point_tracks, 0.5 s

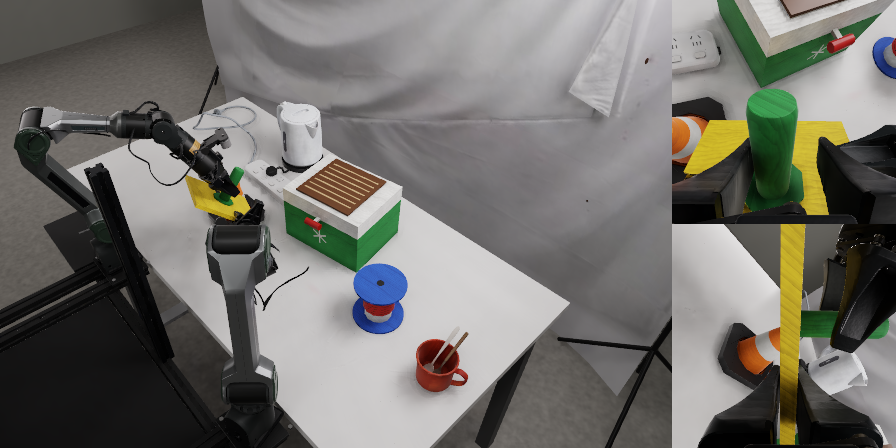R -240 -16 1304, -37 -47 80, 50 -83 -26, 10. L -259 -92 1321, 58 56 59, 38 46 -80, 48. Camera 1037, 0 -74 -68
0: (248.8, 242.2, 1.208)
1: (234.4, 222.7, 1.308)
2: (240.0, 212.4, 1.300)
10: (195.4, 155.4, 1.251)
11: (234.1, 192.2, 1.294)
12: (228.1, 181.1, 1.349)

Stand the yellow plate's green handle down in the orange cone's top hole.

0: (248.1, 242.5, 1.208)
1: (234.6, 221.4, 1.307)
2: (238.3, 214.6, 1.302)
10: (176.5, 139.0, 1.217)
11: (216.7, 177.4, 1.263)
12: (211.2, 166.2, 1.317)
